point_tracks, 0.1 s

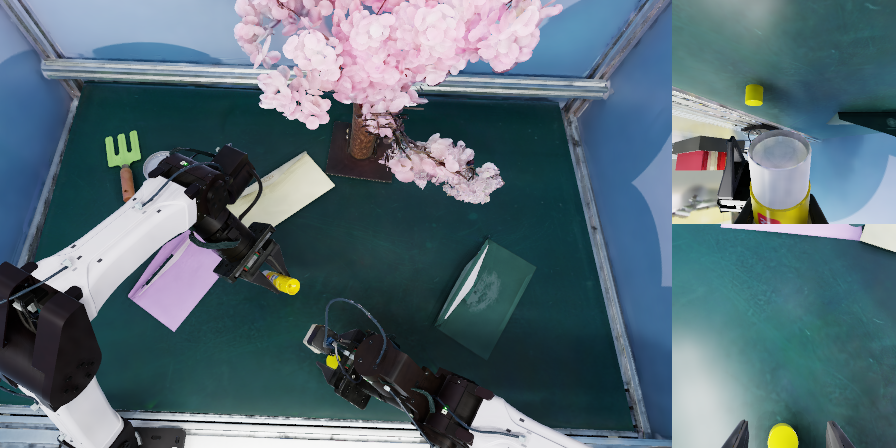R -8 210 735, -64 -8 76, 49 -80 34, 44. L -93 93 731, 58 65 49, 56 -75 35, 25. Camera 843, 2 -41 -91
0: (384.4, 377.8, 0.644)
1: (321.0, 371.0, 0.724)
2: (340.6, 335.6, 0.746)
10: (227.1, 233.8, 0.672)
11: (287.0, 270.5, 0.738)
12: (270.5, 292.5, 0.723)

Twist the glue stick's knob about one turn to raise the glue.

0: (385.1, 367.2, 0.618)
1: (324.1, 364.1, 0.705)
2: (342.2, 326.3, 0.723)
10: (227.0, 233.5, 0.670)
11: (282.3, 276.0, 0.733)
12: (275.2, 286.0, 0.725)
